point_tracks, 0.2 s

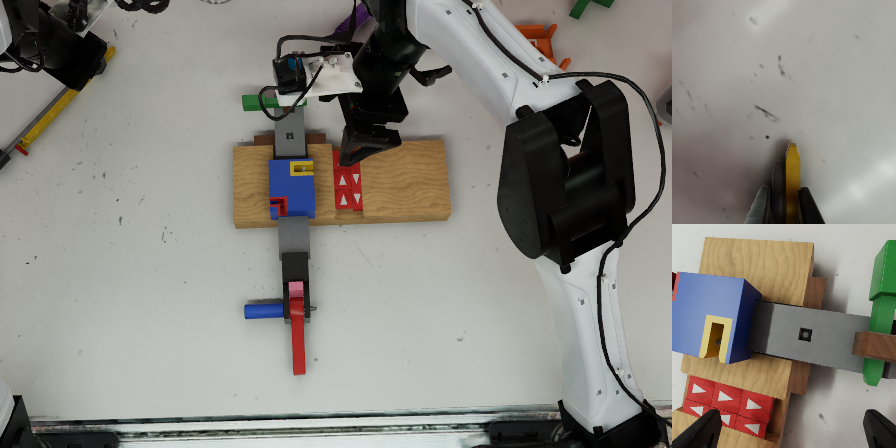R 2 -118 874, -44 51 74, -25 -86 44, 92. L -312 -207 937, 16 1 99, 82 56 -14, 16. Camera 854, 4 -31 -95
0: (387.0, 57.4, 0.785)
1: (349.9, 163.9, 0.849)
2: (326.6, 88.9, 0.899)
10: (40.0, 37.1, 0.818)
11: (103.2, 69.5, 0.934)
12: (81.7, 54.7, 0.939)

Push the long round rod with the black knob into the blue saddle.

0: (386.9, 57.3, 0.785)
1: (349.9, 163.9, 0.849)
2: (326.6, 88.9, 0.899)
10: (59.1, 49.6, 0.812)
11: (119.8, 80.4, 0.928)
12: (99.9, 66.4, 0.933)
